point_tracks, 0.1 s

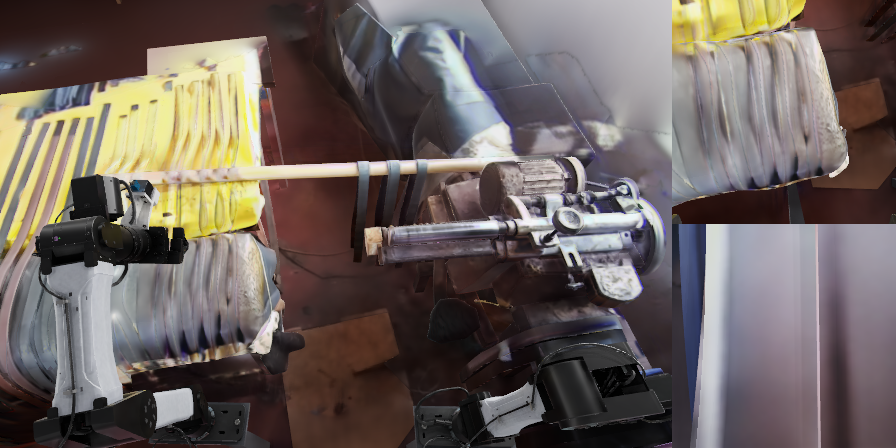R 616 390 899, 43 30 85, 10 92 -38, 55. L -345 43 772, 4 8 100, 100 1 -4, 95. Camera 974, -2 -55 -83
0: (613.0, 398.1, 0.797)
1: (598.4, 376.6, 0.913)
2: (610.4, 412.2, 0.885)
10: (125.6, 244.0, 0.652)
11: (189.2, 246.2, 0.769)
12: (132.1, 245.5, 0.774)

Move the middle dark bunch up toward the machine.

0: (613.0, 398.0, 0.797)
1: (601.6, 385.9, 0.906)
2: (607.2, 402.5, 0.892)
10: (125.6, 244.0, 0.652)
11: (189.2, 246.1, 0.769)
12: (132.1, 245.5, 0.774)
